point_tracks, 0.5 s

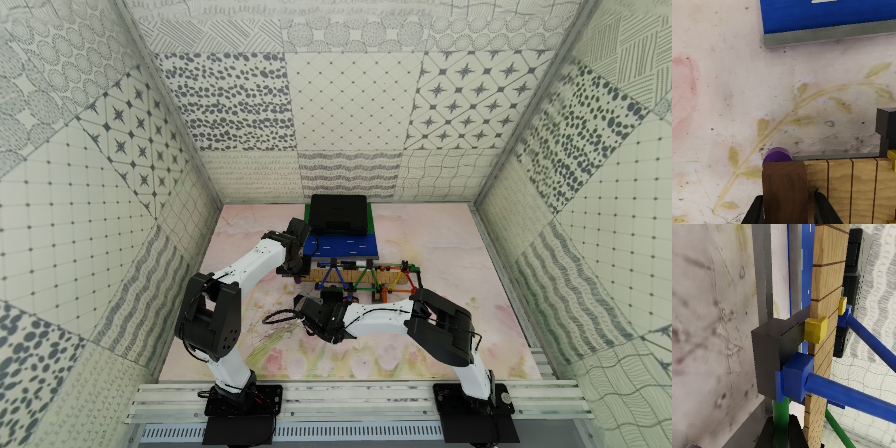R -9 212 865, 5 -34 94, 2 -94 -34, 8. L -125 161 885, 5 45 89, 100 3 -6, 29. Camera 877, -1 -64 -77
0: (330.9, 313.4, 0.752)
1: (333.2, 292.9, 0.870)
2: (333.3, 285.6, 0.860)
10: (291.4, 260.7, 0.778)
11: (305.8, 272.7, 0.883)
12: (291.2, 272.1, 0.887)

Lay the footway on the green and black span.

0: (330.9, 313.3, 0.752)
1: (333.3, 291.9, 0.868)
2: (333.3, 286.6, 0.862)
10: (297.2, 260.9, 0.779)
11: (310.2, 272.6, 0.885)
12: (295.9, 272.1, 0.887)
